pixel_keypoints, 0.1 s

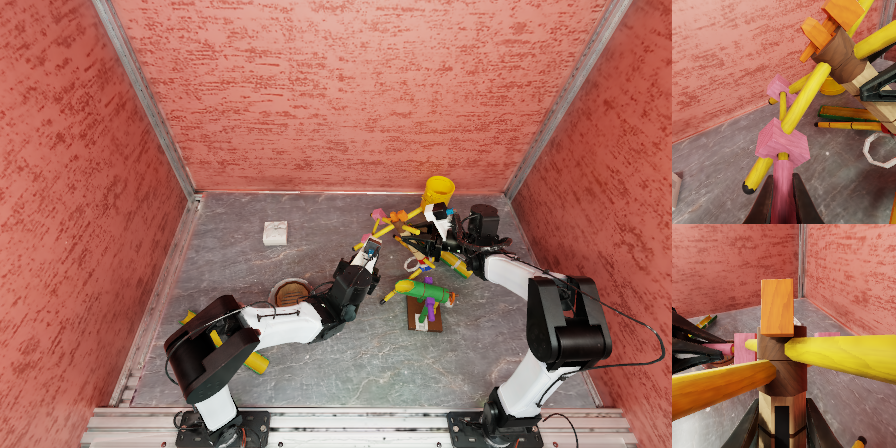R 187 28 866, -93 -15 32, 33 -70 63, 28. L 73 77 843, 31 -57 76, 90 42 -5, 14. Camera 883, 1 -63 -77

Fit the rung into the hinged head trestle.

R619527500570520510572512490 L517593502533547502524540502
